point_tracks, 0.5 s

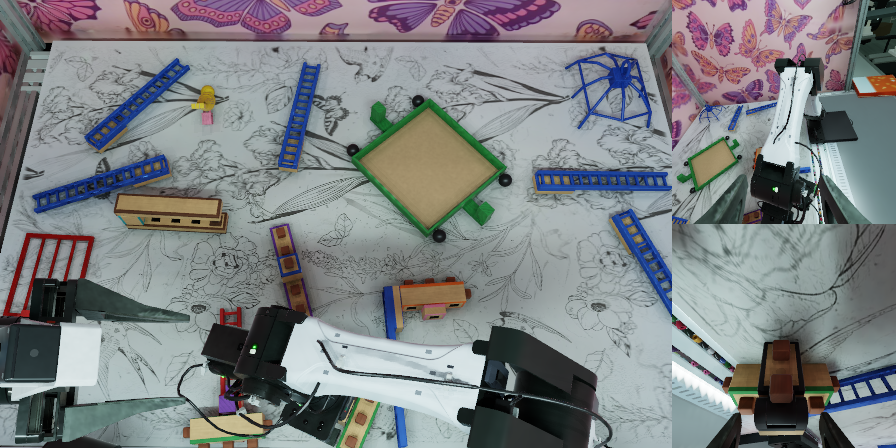R 6 239 767, 27 49 83, 43 -83 36, 54. L -119 96 419, 96 6 28, 2 97 -26, 54. Camera 866, 0 -40 -92
0: (312.5, 382.1, 0.668)
1: (328.0, 434.0, 0.754)
2: (352.0, 380.6, 0.781)
10: (-19.9, 360.0, 0.385)
11: (166.6, 413.3, 0.409)
12: (172.5, 306.9, 0.428)

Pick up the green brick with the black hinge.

0: (314.6, 385.2, 0.680)
1: (327.2, 435.6, 0.767)
2: (351.1, 382.3, 0.794)
10: (-19.9, 359.7, 0.385)
11: (166.5, 414.3, 0.409)
12: (172.6, 305.9, 0.429)
